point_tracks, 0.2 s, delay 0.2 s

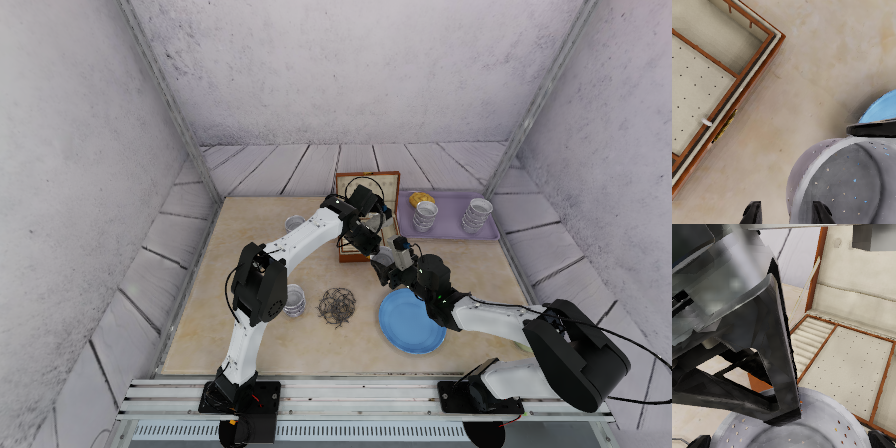R 141 98 816, -55 -41 72, 82 -44 37, 76. L 113 76 838, 49 45 74, 58 47 -67, 26. Camera 851, -1 -65 -76
0: (414.3, 279.6, 0.729)
1: (371.2, 265.0, 0.798)
2: (395.5, 249.3, 0.834)
10: (355.8, 231.9, 0.749)
11: (378.3, 253.0, 0.822)
12: (368.3, 245.1, 0.853)

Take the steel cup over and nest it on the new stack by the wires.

0: (414.3, 279.6, 0.729)
1: (372.6, 264.1, 0.800)
2: (394.1, 250.2, 0.832)
10: (356.5, 231.4, 0.747)
11: (379.3, 252.3, 0.820)
12: (369.2, 244.3, 0.851)
